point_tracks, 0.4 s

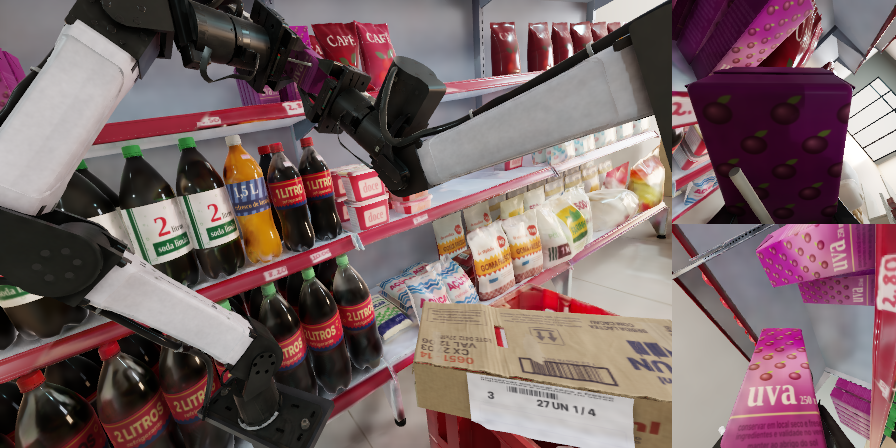R -43 -246 446, -64 -70 31, -46 68 58, 44. L -63 -275 457, 58 -27 77, 48 -65 -59, 40. Camera 813, -19 -94 -28
0: (358.4, 116.9, 0.408)
1: (318.1, 54.7, 0.427)
2: (302.4, 93.6, 0.464)
10: (238.1, 44.7, 0.365)
11: (306.2, 43.4, 0.439)
12: (291.8, 79.1, 0.475)

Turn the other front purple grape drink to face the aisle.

0: (358.3, 116.5, 0.408)
1: (314.4, 62.1, 0.433)
2: (305.0, 85.7, 0.456)
10: (237.6, 45.0, 0.364)
11: (309.7, 32.5, 0.430)
12: (287.2, 87.5, 0.485)
